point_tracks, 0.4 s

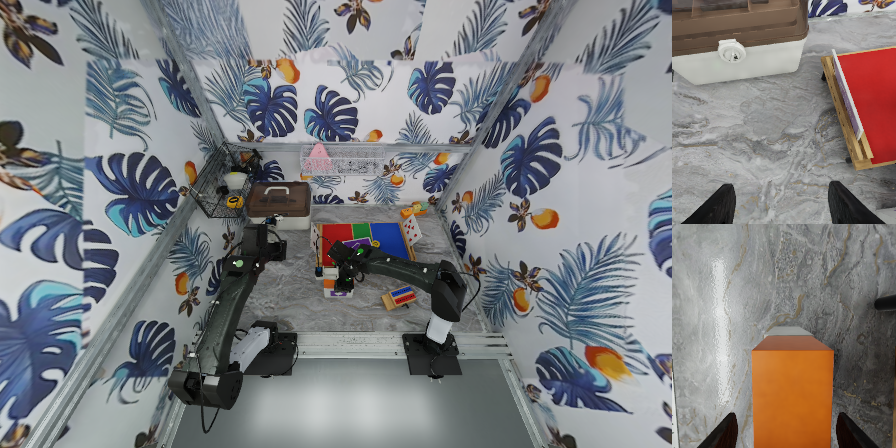R 5 240 803, -34 59 73, 0 -78 63, 62. L -220 78 744, 6 -13 99, 100 9 -5, 59. Camera 899, 1 -63 -78
0: (348.8, 271.0, 0.715)
1: (337.3, 293.5, 0.777)
2: (337.3, 274.0, 0.828)
10: (263.8, 253.7, 0.625)
11: (287.7, 245.7, 0.742)
12: (266.9, 243.8, 0.746)

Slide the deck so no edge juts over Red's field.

0: (353.6, 266.8, 0.679)
1: (343.4, 292.2, 0.738)
2: (342.7, 272.3, 0.792)
